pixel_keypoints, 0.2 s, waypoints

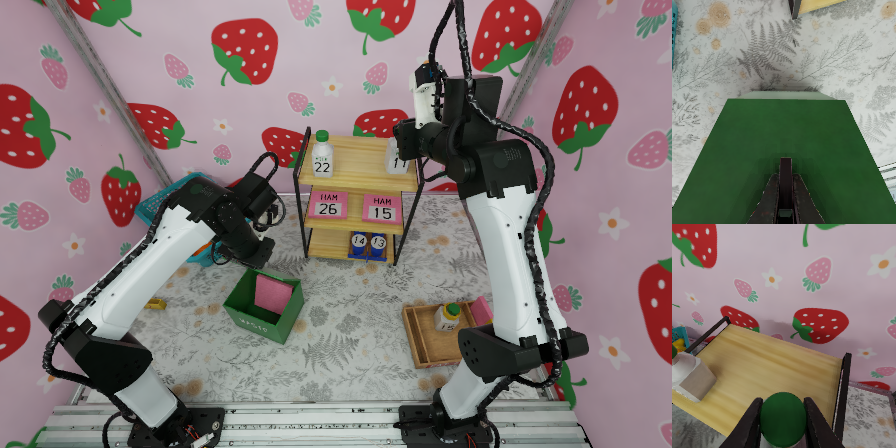R 136 -190 560, -28 -48 83, 95 -23 19, 28. L -177 88 643, 6 50 86, 93 28 -22, 9. Camera 791, 0 -63 -77

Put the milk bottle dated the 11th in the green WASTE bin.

R609382414562355421571353416 L405522500428559501419555499
